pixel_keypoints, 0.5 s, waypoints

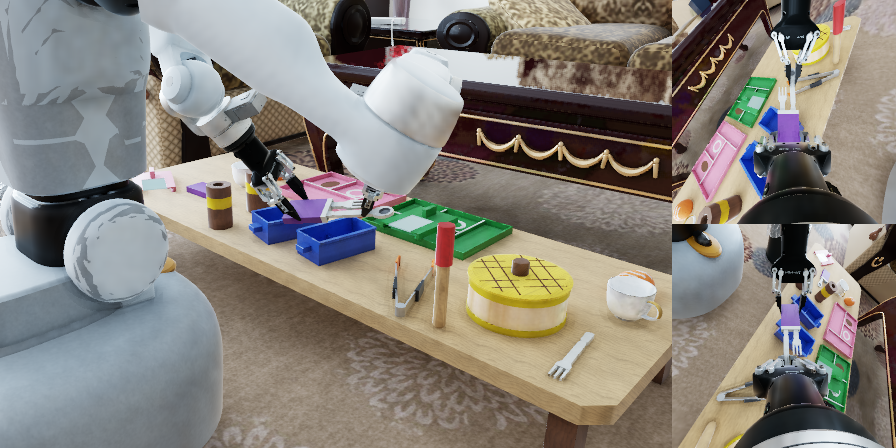R 53 -24 1184, -22 64 73, 27 -68 68, 13. L -66 -32 1243, 58 67 45, -26 68 -68, 52. Camera 733, 1 -93 -37

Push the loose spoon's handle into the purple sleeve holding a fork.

R527413514509488516512477509 L425408501463483512468468490
